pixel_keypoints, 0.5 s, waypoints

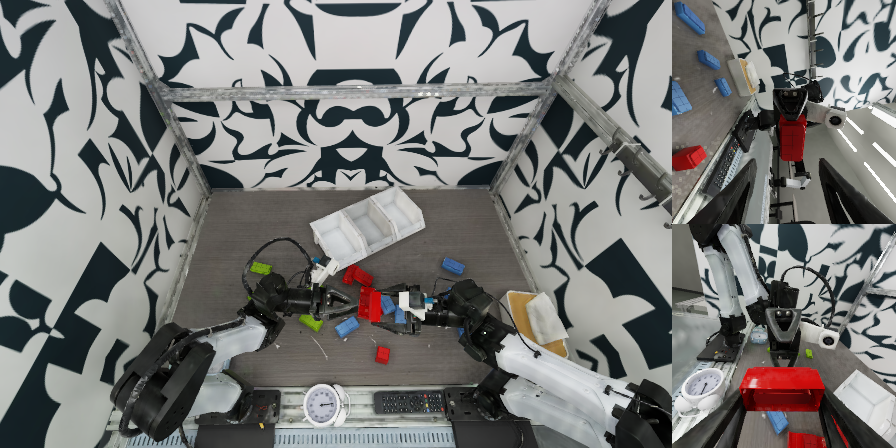R 93 187 671, -99 -3 14, 9 -89 45, 63. L 37 184 682, 99 6 -9, -6 -47 -88, 64. Camera 884, -1 -61 -79

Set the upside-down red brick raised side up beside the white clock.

R598630495542649499543600491 L465614494516615495518625488
